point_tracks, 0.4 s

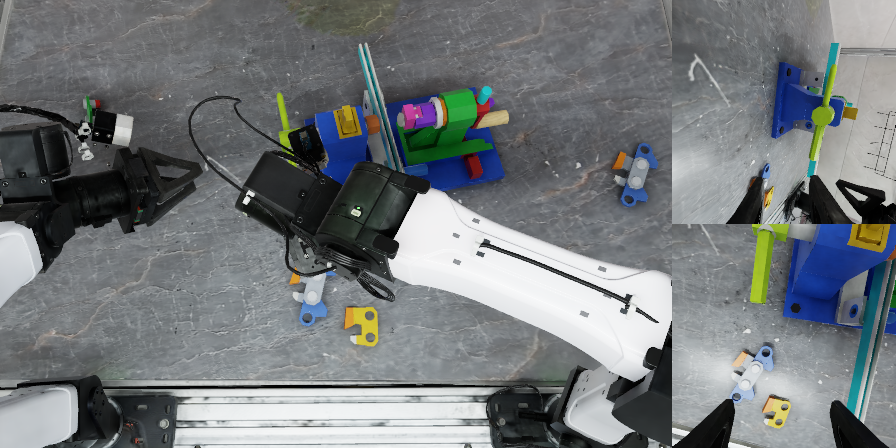R 0 6 693, -5 -4 100, 93 -36 4, 69. L -192 -58 754, 77 -24 59, 43 -49 -76, 33. Camera 815, 1 -32 -95
0: (342.9, 234.6, 0.573)
1: (301.3, 242.7, 0.691)
2: (371.1, 215.4, 0.694)
10: (93.7, 199.0, 0.683)
11: (192.8, 167.5, 0.734)
12: (183.2, 189.9, 0.774)

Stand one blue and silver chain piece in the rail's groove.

0: (312.7, 259.1, 0.595)
1: (283.2, 255.5, 0.717)
2: (355.8, 255.0, 0.714)
10: (93.8, 199.1, 0.684)
11: (192.9, 167.6, 0.734)
12: (183.3, 190.2, 0.774)
